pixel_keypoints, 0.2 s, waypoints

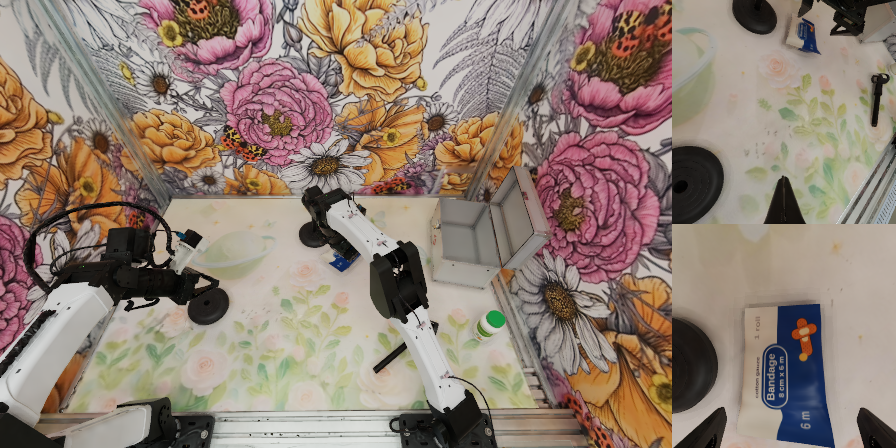R 19 70 885, 21 44 87, 73 52 -44, 96. L -287 139 677, 61 17 77, 76 14 -64, 0. Camera 797, 0 -65 -76

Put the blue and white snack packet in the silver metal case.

R498509501493519503523552497 L321587500379591500375587500
